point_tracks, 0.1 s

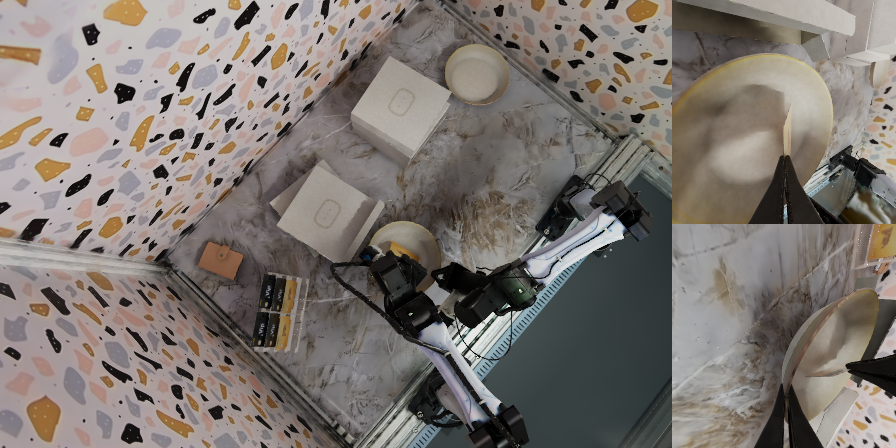R 254 128 1050, -53 -11 84, -74 -41 -53, 4. L 170 97 1029, 18 -38 91, 51 -75 -42, 1. Camera 1164, 0 -16 -99
0: (474.9, 285.7, 0.950)
1: (439.2, 276.4, 1.057)
2: (433.4, 273.1, 1.044)
10: (402.9, 288.6, 0.920)
11: (406.9, 260.3, 1.024)
12: (402.0, 266.2, 1.033)

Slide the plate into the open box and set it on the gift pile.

0: (474.9, 285.7, 0.950)
1: (438.7, 276.1, 1.056)
2: (433.9, 273.4, 1.045)
10: (402.9, 288.3, 0.918)
11: (406.8, 260.0, 1.023)
12: (402.0, 265.8, 1.031)
